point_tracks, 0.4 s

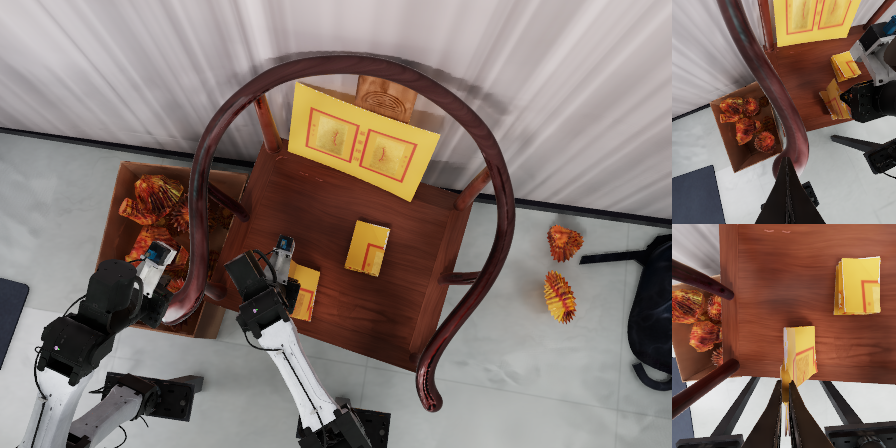R -122 125 1199, 5 -12 99, 96 28 -2, 8. L -319 108 1055, 28 -28 92, 85 51 -11, 0. Camera 1374, 0 -21 -98
0: (269.1, 296.9, 1.080)
1: (272.4, 280.8, 1.199)
2: (285.2, 284.6, 1.199)
10: (125.4, 307.9, 0.945)
11: (169.9, 284.2, 1.054)
12: (161.2, 278.6, 1.056)

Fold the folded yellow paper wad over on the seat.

0: (264.9, 293.9, 1.090)
1: (265.9, 277.3, 1.208)
2: (274.8, 280.1, 1.210)
